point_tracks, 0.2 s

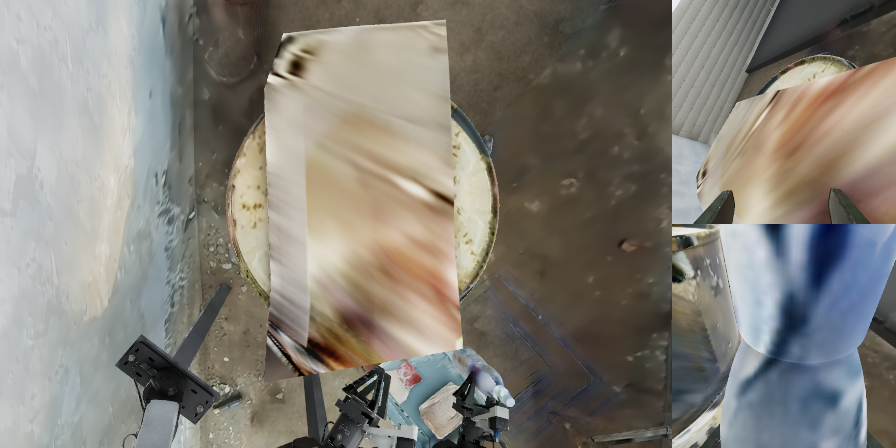R 356 372 1118, 28 -95 14, 95 30 13, 62. L 84 281 861, 56 -79 27, 29 48 83, 56. Camera 1850, 10 8 -99
0: (473.0, 430.2, 1.101)
1: (469.4, 375.1, 1.113)
2: (500.5, 383.8, 1.123)
10: (345.9, 435.8, 0.829)
11: (385.9, 380.9, 0.893)
12: (377.4, 372.0, 0.830)

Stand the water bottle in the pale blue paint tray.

0: (463.5, 432.0, 1.140)
1: (465.3, 380.7, 1.153)
2: (480.7, 384.1, 1.159)
10: (347.6, 441.0, 0.865)
11: (385.1, 385.3, 0.922)
12: (380.3, 383.6, 0.852)
